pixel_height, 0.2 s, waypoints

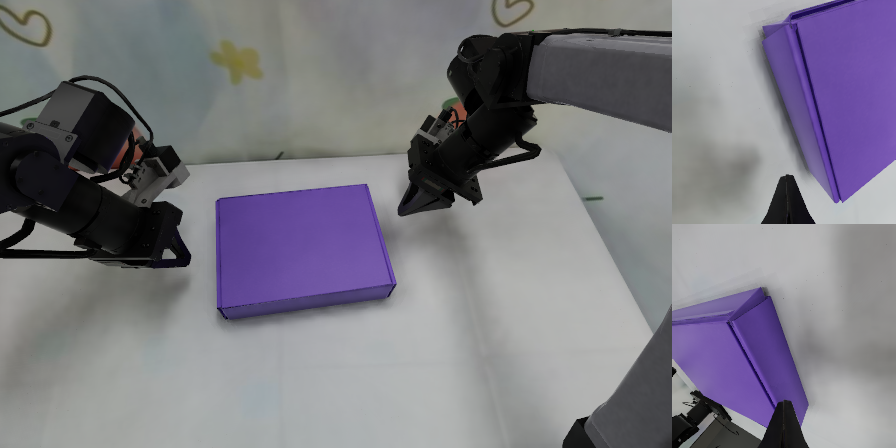R 125 466 321, -48 87 -12, 87 46 -14, 0. L -170 476 238, 43 90 10, 90 -41 -17, 0. Camera 541, 5 85 53, 100 -6 0

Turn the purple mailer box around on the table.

R401222039501499500500 L189267037501499500500
